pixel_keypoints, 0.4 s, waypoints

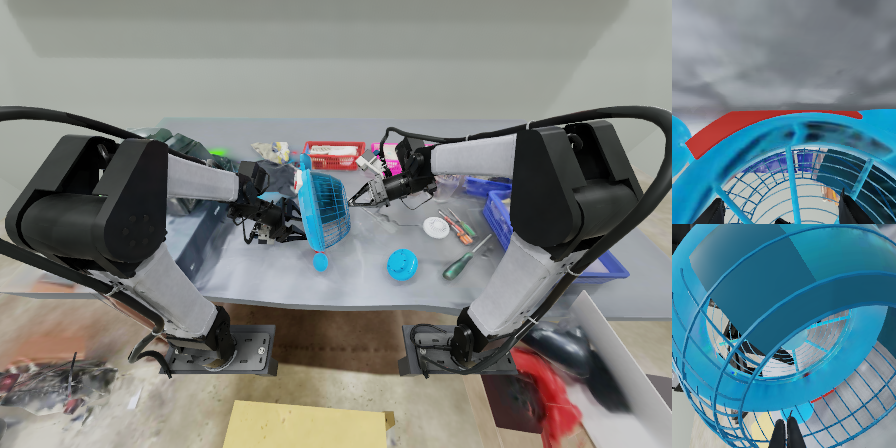R 42 -55 569, -92 30 25, 29 8 95, 0. L -89 11 623, 74 33 58, -15 -77 62, 60. Camera 564, 1 -61 -79

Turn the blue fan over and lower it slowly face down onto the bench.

R562444501515467502517469502 L428481498467490495468519504
